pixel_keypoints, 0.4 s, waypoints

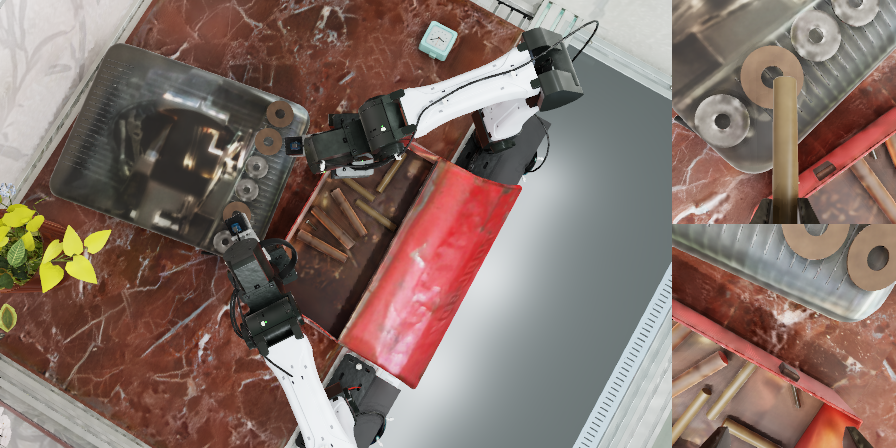R 6 -135 1157, -28 -4 96, -4 -100 -6, 62. L -139 53 1148, -21 -38 90, 90 -43 3, 13. Camera 1292, 0 -11 -99

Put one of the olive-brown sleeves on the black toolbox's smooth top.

R524419512496448509506385511 L407554480395510479386521478
